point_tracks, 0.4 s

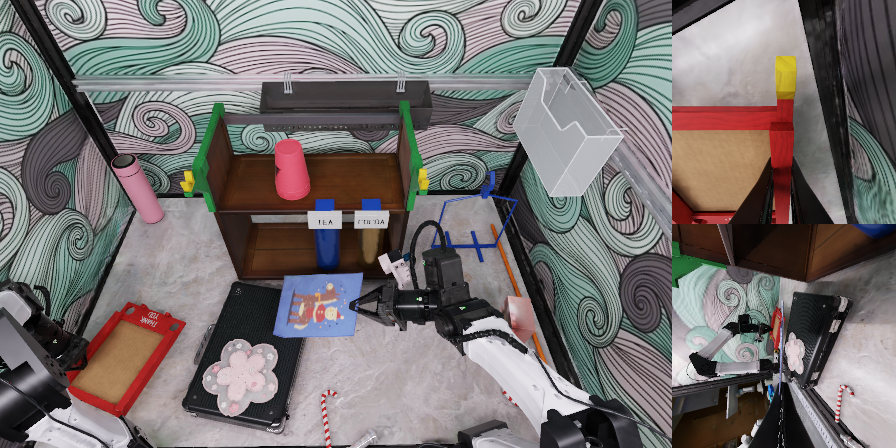R 41 158 751, -91 10 39, 38 54 75, 2. L -547 294 825, 1 66 75, -94 -25 23, 17. Camera 880, -1 -65 -76
0: (419.3, 305.0, 0.703)
1: (355.2, 303.7, 0.742)
2: (359.0, 308.1, 0.759)
10: (45.3, 338.3, 0.734)
11: (70.9, 360.2, 0.829)
12: (84.7, 366.0, 0.821)

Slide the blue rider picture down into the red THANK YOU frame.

0: (435.2, 298.3, 0.621)
1: (366.3, 295.9, 0.679)
2: (371.7, 296.9, 0.695)
10: (45.2, 332.5, 0.726)
11: (73.0, 356.2, 0.819)
12: (80.3, 359.7, 0.814)
